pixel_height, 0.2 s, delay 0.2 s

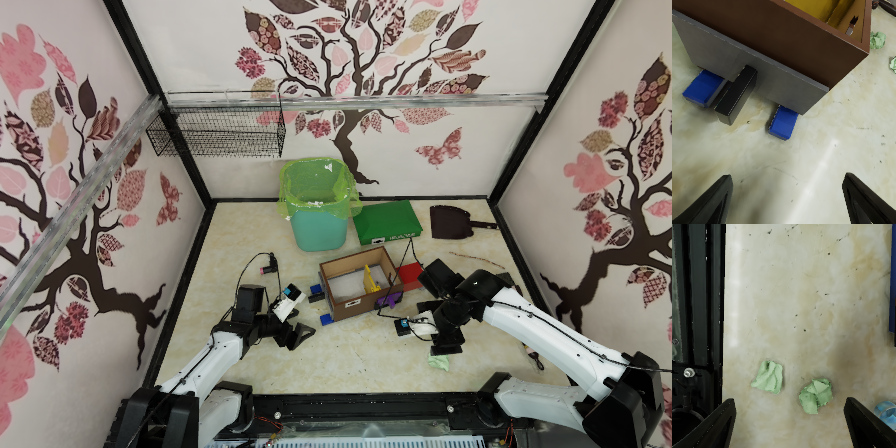R 221 757 273, -18 98 -2, -15 -1 99, 80. L -104 819 335, 70 63 33, 60 -26 -76, 81. Camera 889, -1 76 64, 100 1 0

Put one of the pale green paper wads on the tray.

R447351092501505477500 L290302097500467509501
